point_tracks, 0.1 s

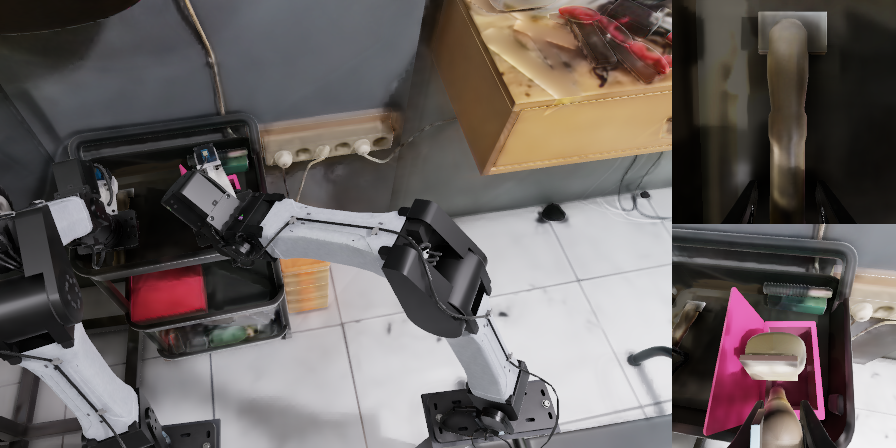R -198 -32 844, -30 -26 92, 93 -28 22, 27. L -411 27 949, -11 15 98, 98 -16 13, 43. Camera 848, 2 -52 -85
0: (227.9, 223.6, 0.734)
1: (207.4, 209.3, 0.839)
2: (234.4, 201.8, 0.849)
10: (100.0, 228.7, 0.831)
11: (139.6, 235.1, 0.953)
12: (105.9, 240.4, 0.944)

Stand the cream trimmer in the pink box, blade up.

0: (230.8, 226.1, 0.737)
1: (218.9, 209.0, 0.845)
2: (230.3, 205.8, 0.849)
10: (100.0, 228.7, 0.831)
11: (128.2, 236.8, 0.950)
12: (117.5, 238.5, 0.947)
